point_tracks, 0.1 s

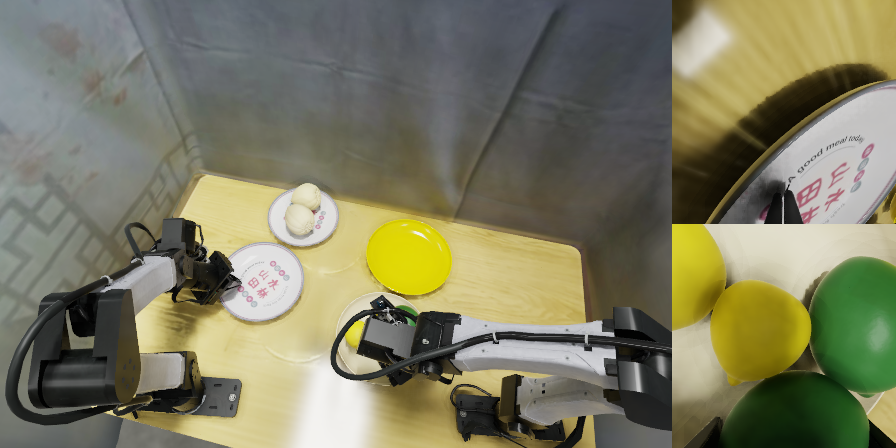R 137 254 792, 2 28 96, 84 -53 13, 71. L -225 131 907, 43 22 88, 64 -76 -12, 0. Camera 855, 1 -54 -84
0: (415.7, 355.1, 0.676)
1: (386.3, 366.0, 0.786)
2: (424.1, 339.8, 0.798)
10: (197.0, 276.7, 0.801)
11: (238.7, 278.9, 0.905)
12: (233.3, 285.5, 0.908)

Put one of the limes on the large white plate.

0: (415.2, 349.7, 0.659)
1: (384.7, 360.2, 0.768)
2: (420.5, 335.8, 0.781)
10: (197.7, 280.9, 0.804)
11: (238.8, 284.8, 0.907)
12: (233.3, 291.4, 0.909)
